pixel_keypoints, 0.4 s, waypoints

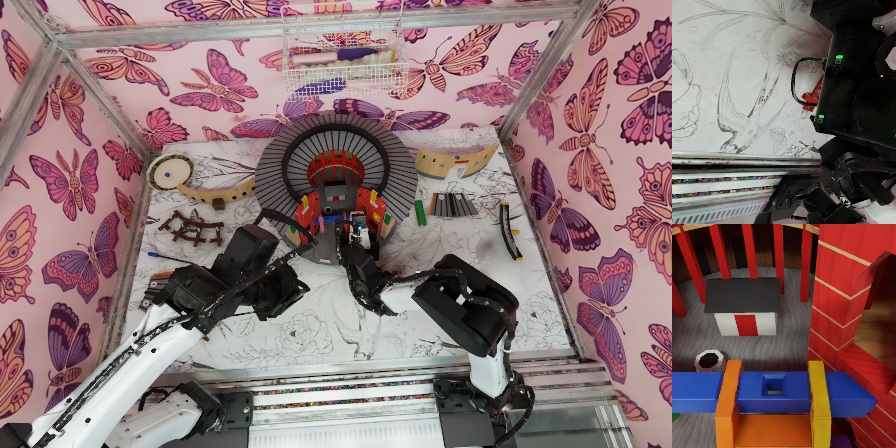R 48 16 893, -10 -67 74, 99 -9 5, 49. L -69 132 664, 54 19 82, 65 -72 -26, 15. Camera 869, -1 -44 -90

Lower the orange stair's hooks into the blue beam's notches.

R525560500512509501524508499 L421596500470592501461607499
